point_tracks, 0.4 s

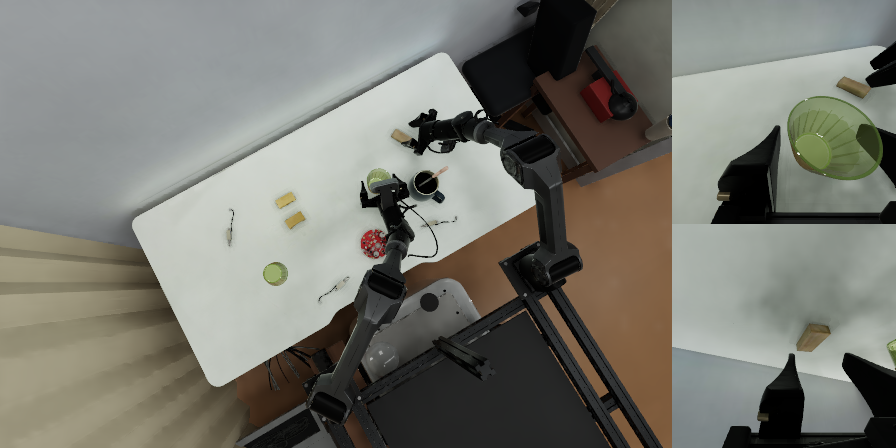R 229 -278 1259, -54 -8 84, -35 93 -14, 62. L 131 -130 1242, -20 -76 62, 97 -23 4, 92. Camera 1258, 0 -15 -99
0: (438.5, 130.5, 1.158)
1: (413.8, 123.1, 1.265)
2: (405.2, 146.7, 1.253)
10: (389.7, 210.5, 1.168)
11: (396.3, 177.6, 1.244)
12: (360.9, 185.8, 1.240)

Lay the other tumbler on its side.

10: (389.0, 212.0, 1.174)
11: (395.4, 179.4, 1.251)
12: (360.1, 187.8, 1.247)
